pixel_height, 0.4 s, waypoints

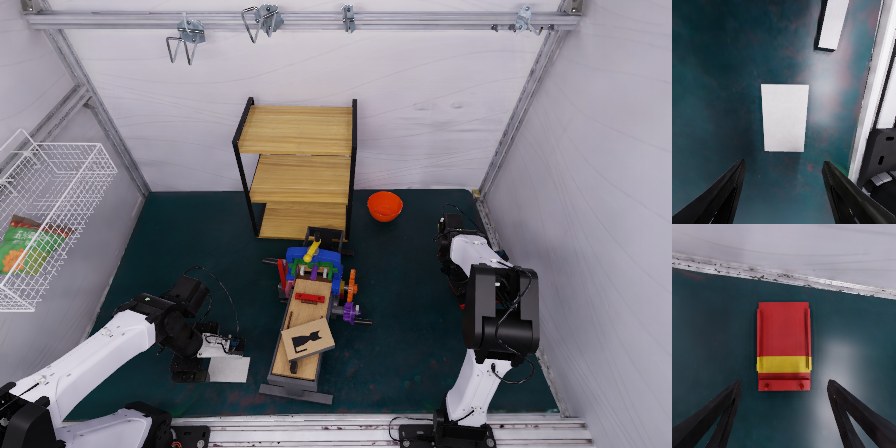R 349 815 494, 47 88 11, 18 2 -98, 91. L -291 814 295, 18 98 1, -3 1 -100, 79. Camera 873, 0 75 66, 100 0 0

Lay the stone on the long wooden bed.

R467285059500500500501 L256336159502465480511
